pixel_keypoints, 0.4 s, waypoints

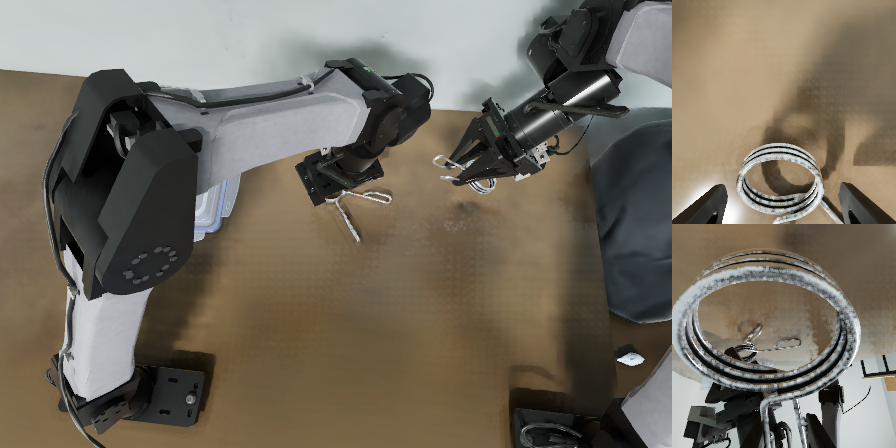R 178 -77 517, -66 47 59, 23 87 -44, 26. L -6 -71 607, -21 17 96, 88 -40 26, 77. Camera 565, -5 -39 -92

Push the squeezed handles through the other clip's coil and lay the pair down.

R702340499619413490624429513 L513403515521423513469457510
